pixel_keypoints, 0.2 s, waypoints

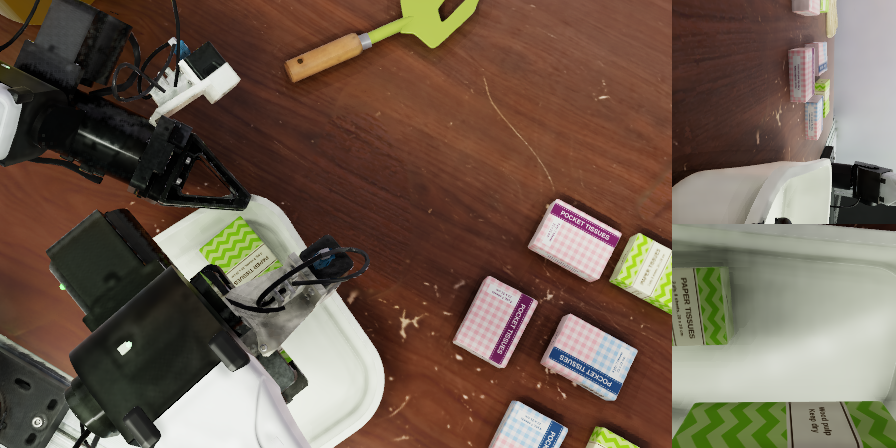R -74 102 636, 11 14 98, 64 75 -18, 63. L -92 -25 705, 88 41 25, 27 -1 -96, 4. Camera 760, 0 -21 -98

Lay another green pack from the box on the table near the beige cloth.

R410703504411649501472736507 L274377505400460511393461516
